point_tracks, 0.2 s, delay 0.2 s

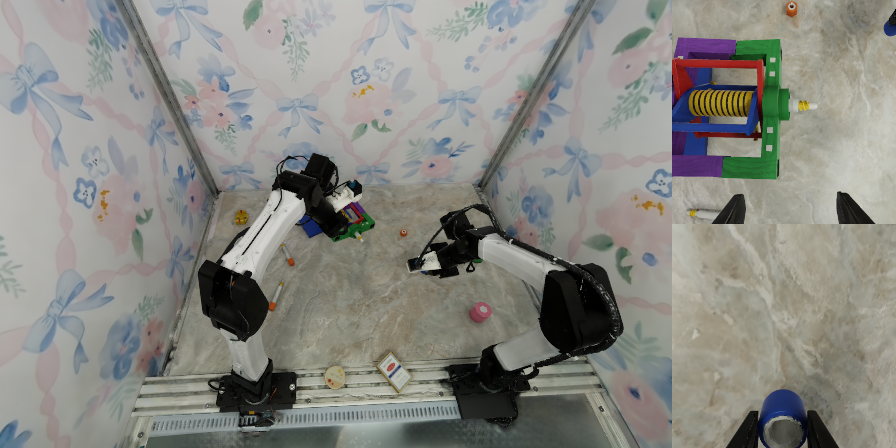R 289 139 882, -30 43 85, -21 -90 38, 28. L 5 0 778, 40 33 86, 56 65 -51, 53. Camera 859, 1 -62 -78
0: (452.0, 255.4, 0.780)
1: (429.8, 275.3, 0.873)
2: (424.7, 260.8, 0.891)
10: (318.3, 208.1, 0.676)
11: (345.5, 232.9, 0.759)
12: (330.7, 215.8, 0.797)

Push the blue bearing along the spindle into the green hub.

0: (451.6, 263.8, 0.744)
1: (423.4, 266.5, 0.855)
2: (421.2, 260.4, 0.855)
10: (318.4, 208.1, 0.675)
11: (345.6, 233.0, 0.759)
12: (330.8, 215.8, 0.797)
